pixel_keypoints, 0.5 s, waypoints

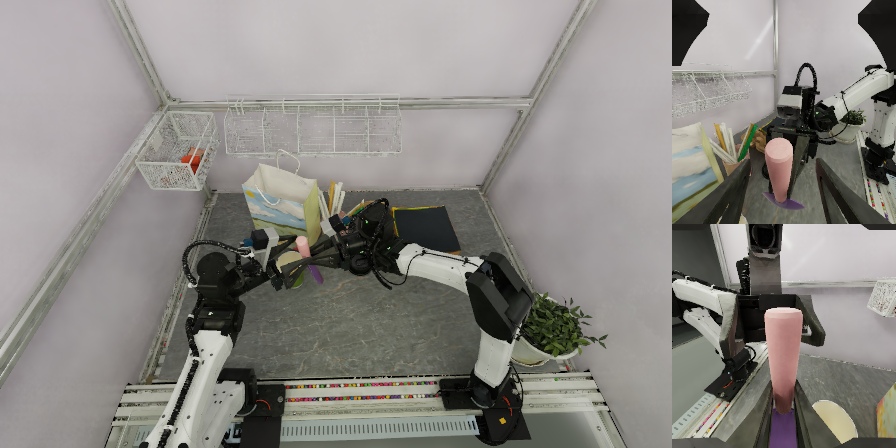R -66 80 705, -95 26 -20, -32 -73 60, 21. L -82 58 660, 85 -44 31, 53 65 -55, 69. Camera 875, 0 -63 -78

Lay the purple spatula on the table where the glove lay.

R519529500475557503471541497 L420572507478555507457512510
